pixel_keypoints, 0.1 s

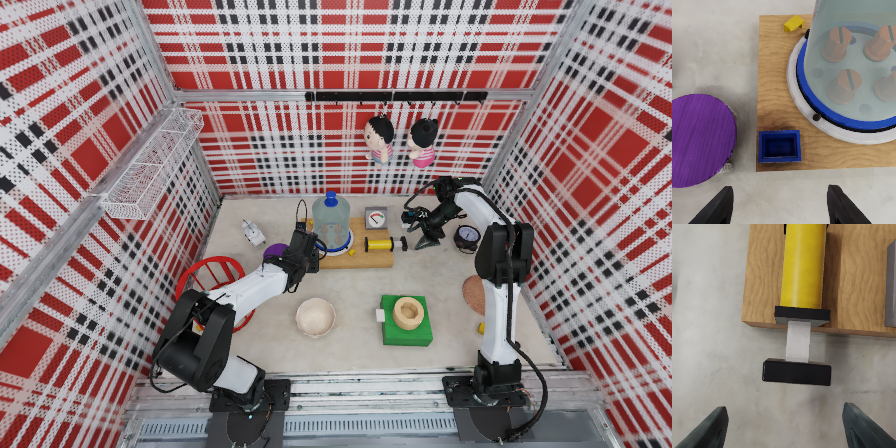R 268 48 932, -50 61 62, -12 -75 65, 75. L -103 103 876, 0 -6 100, 100 1 0, 61. Camera 837, 1 -66 -75

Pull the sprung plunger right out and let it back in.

R604488500583540496574503504 L464560512482547511454548509
